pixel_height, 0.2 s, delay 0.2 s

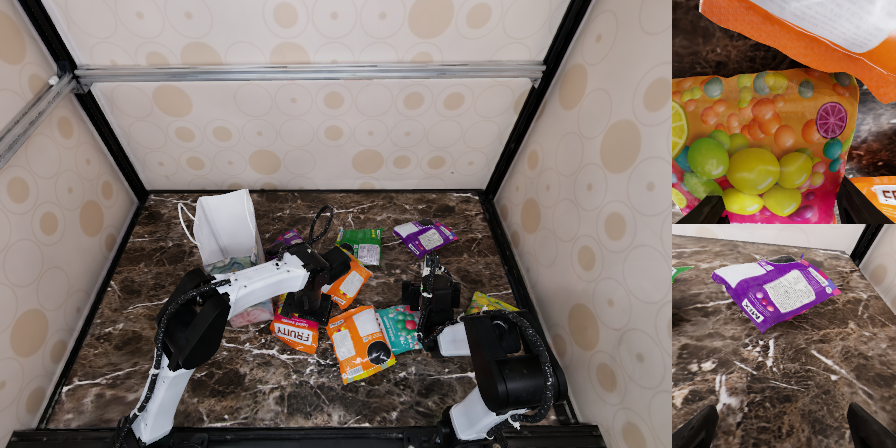R 246 834 502, 18 49 86, 98 -14 -12, 94. L -71 854 411, -9 100 3, 97 9 -21, 67. Camera 884, 0 77 64, 100 0 0

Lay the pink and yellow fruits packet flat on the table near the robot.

R421286073485497503500 L312307103499501501496
